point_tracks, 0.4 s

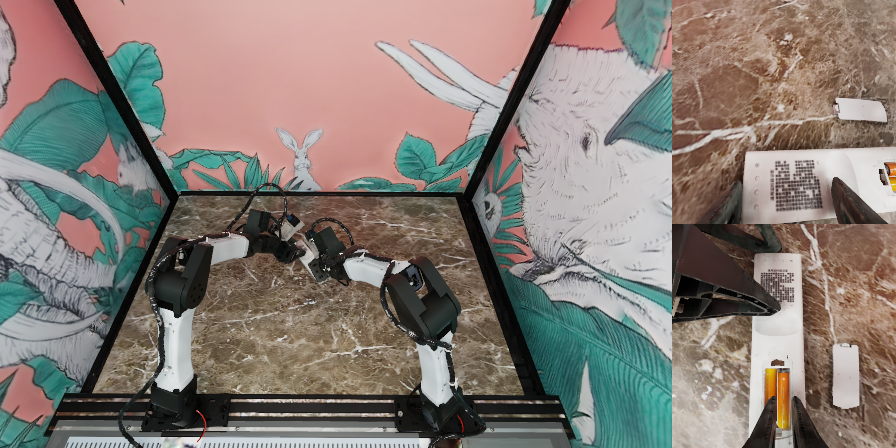R -51 132 973, -33 16 93, 81 -46 37, 13. L -129 80 1037, 67 14 73, 58 52 -63, 64. Camera 880, 0 -63 -77
0: (331.9, 264.0, 0.861)
1: (315.6, 268.2, 0.967)
2: (324.2, 262.9, 0.979)
10: (268.2, 244.3, 0.950)
11: (304.1, 254.8, 1.011)
12: (291.6, 240.6, 1.064)

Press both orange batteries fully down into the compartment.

0: (332.5, 264.6, 0.858)
1: (316.0, 269.9, 0.963)
2: (324.8, 264.4, 0.976)
10: (268.2, 244.3, 0.950)
11: (304.1, 254.8, 1.011)
12: (291.7, 240.7, 1.063)
